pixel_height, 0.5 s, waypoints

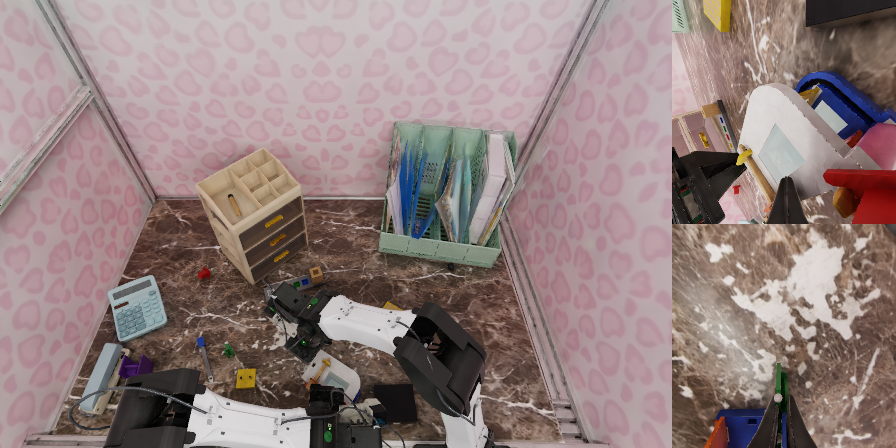R -80 859 336, -18 97 15, 55 -2 83, 9. L -25 836 224, 3 71 70, -5 70 -71, 0. Camera 912, -1 77 63, 100 1 0

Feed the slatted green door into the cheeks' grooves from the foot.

R313349051499500498491 L323400051490499506500
